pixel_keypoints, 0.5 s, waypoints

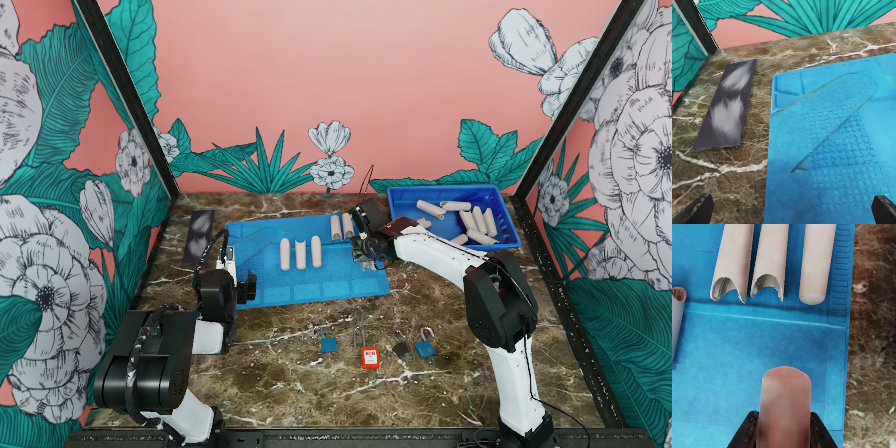R 78 71 989, -13 17 98, 98 -11 15, 28. L -275 126 943, -18 -41 89, 98 5 22, 96. Camera 891, 1 -64 -77

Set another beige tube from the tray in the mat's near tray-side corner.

R534540499519545502531544498 L389615500
